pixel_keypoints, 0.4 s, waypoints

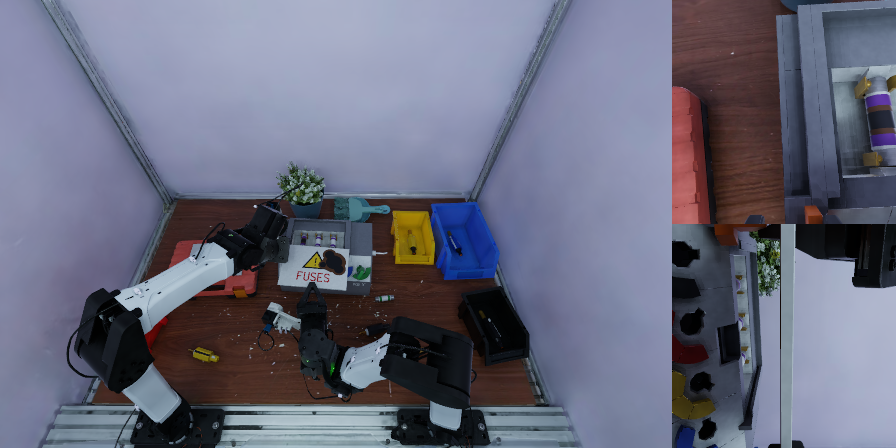R -58 156 782, -7 -76 64, 1 -64 -77, 4. L -161 61 869, 8 1 100, 99 9 -8, 26. Camera 877, -1 -64 -77

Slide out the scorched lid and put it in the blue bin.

R477653475476584478475579486 L404544414432541424417540426
